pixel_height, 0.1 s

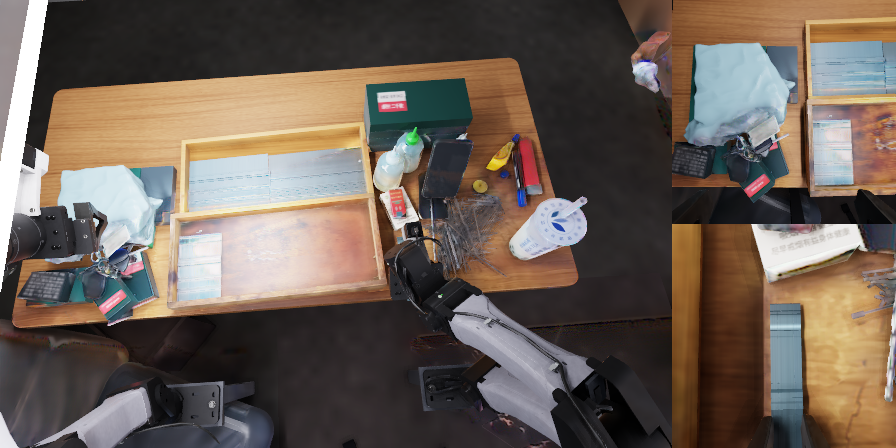R 143 838 191, -3 88 48, 100 -1 9, 19. L -400 554 197, -3 87 49, 100 0 7, 92. Camera 857, -1 94 33, 100 1 0

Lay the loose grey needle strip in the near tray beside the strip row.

R411262082501499501481 L068223303
